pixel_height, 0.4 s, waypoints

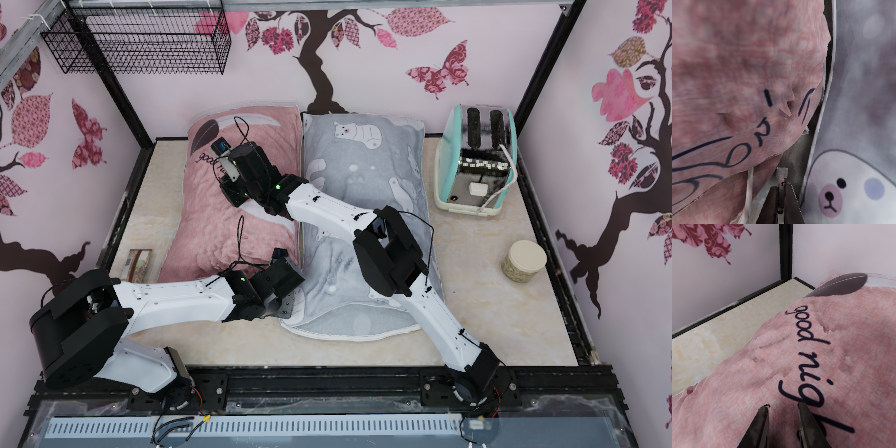R -273 704 619, -69 45 57, 63 0 77, 20. L -147 849 373, 9 90 44, 98 0 -19, 4. Camera 869, -1 82 57, 100 2 0

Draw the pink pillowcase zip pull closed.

R229181159499500498499 L256312023500499502496
